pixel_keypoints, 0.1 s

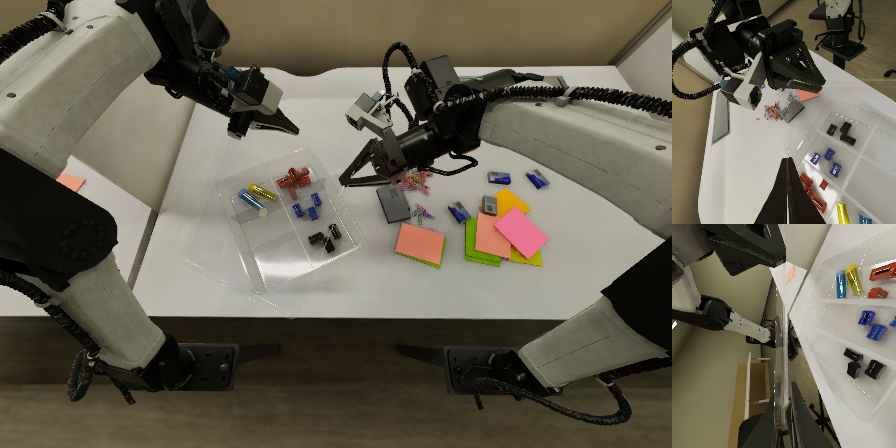R 18 -73 408, -90 39 18, 21 4 98, 10. L -75 -160 419, 85 32 41, -37 93 3, 1. Camera 554, -1 -41 -91

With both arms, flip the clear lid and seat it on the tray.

R591373447516422487518424464 L378288447456353454459338451
